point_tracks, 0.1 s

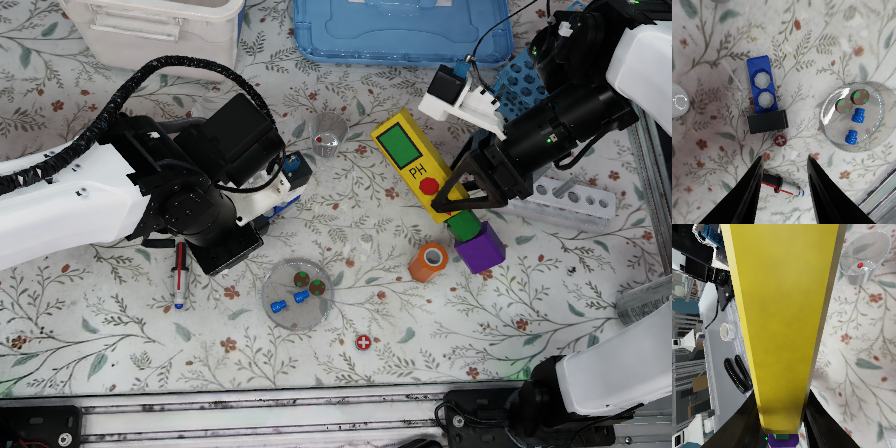R 120 -32 624, -72 48 50, 27 -46 84, 35. L -123 15 663, 9 24 97, 54 80 -25, 44. Camera 694, 11 -34 -93
0: (542.9, 133.9, 0.564)
1: (441.9, 205.5, 0.601)
2: (447.5, 184.8, 0.647)
10: (198.6, 210.4, 0.547)
11: (245.3, 259.1, 0.656)
12: (218.3, 215.2, 0.671)

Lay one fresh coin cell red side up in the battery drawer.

0: (542.8, 133.8, 0.564)
1: (443.7, 198.5, 0.615)
2: (445.7, 191.0, 0.632)
10: (199.9, 212.1, 0.557)
11: (242.9, 259.9, 0.666)
12: (215.5, 216.9, 0.681)
